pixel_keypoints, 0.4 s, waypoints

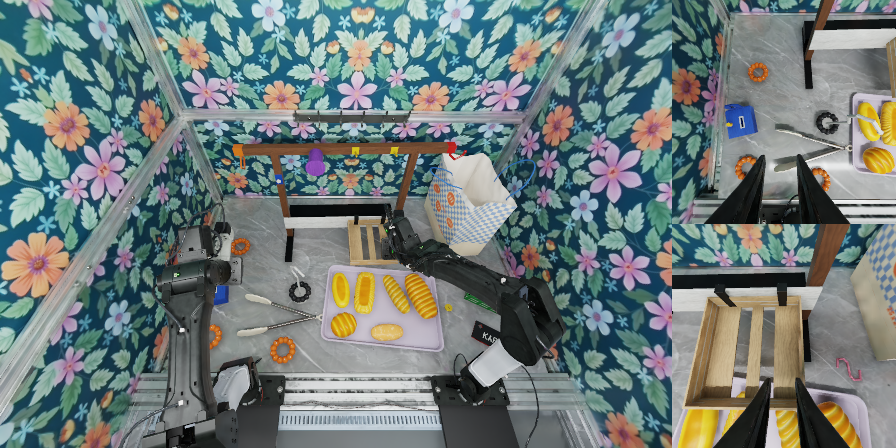R 183 68 910, -5 -8 100, 100 -1 5, 28. L -273 117 729, -1 8 100, 100 1 1, 31. Camera 901, 1 -63 -78

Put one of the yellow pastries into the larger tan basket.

R555570466539563473557566469 L378573500405566500388566500
